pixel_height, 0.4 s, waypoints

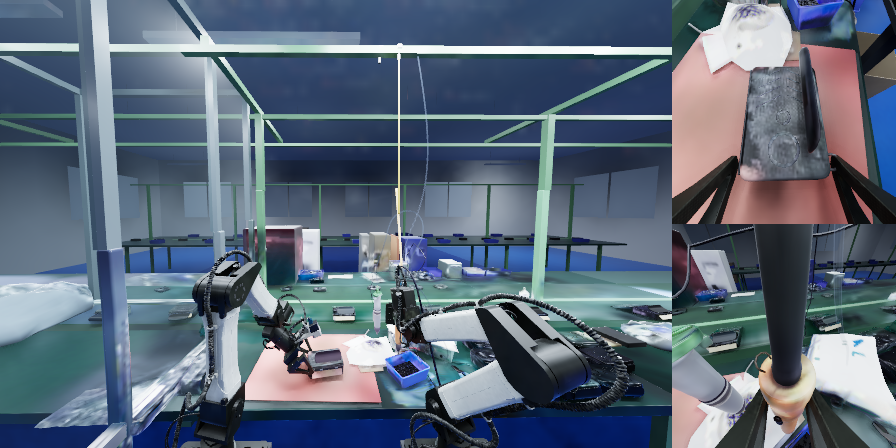R 234 365 741, 19 24 95, 98 3 -20, 34. L -92 514 677, 71 70 10, 15 -1 -99, 93. Camera 562, 0 6 100, 100 0 0

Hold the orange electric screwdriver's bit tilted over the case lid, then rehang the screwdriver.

R399312190497500498466 L310360048500500500501
